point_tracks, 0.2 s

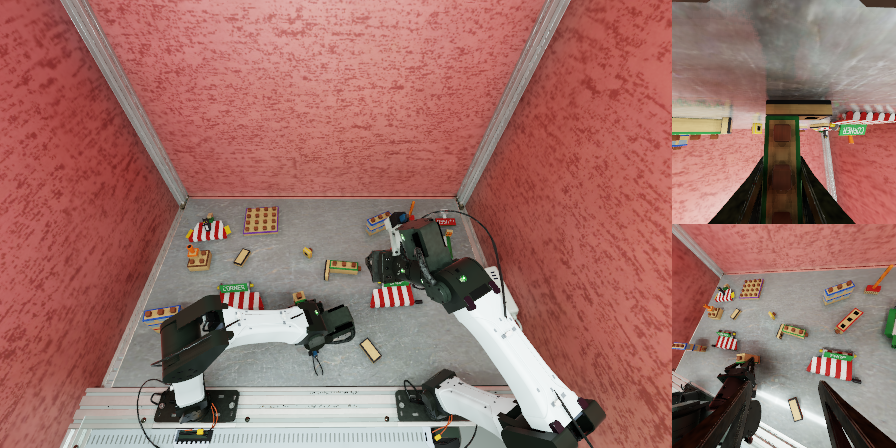R 108 86 707, -38 -3 92, 92 -5 38, 68. L -104 238 869, -29 -16 94, -94 24 -24, 31. Camera 893, 1 -63 -77
0: (412.8, 268.7, 0.596)
1: (365.1, 262.1, 0.690)
2: (397.3, 258.5, 0.723)
10: (308.8, 325.0, 0.755)
11: (292.1, 308.0, 0.862)
12: (309.0, 302.7, 0.875)

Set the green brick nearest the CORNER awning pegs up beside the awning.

0: (412.7, 268.7, 0.596)
1: (364.9, 262.1, 0.690)
2: (397.4, 258.6, 0.724)
10: (308.0, 316.7, 0.728)
11: (293.3, 300.9, 0.837)
12: (305.6, 295.1, 0.845)
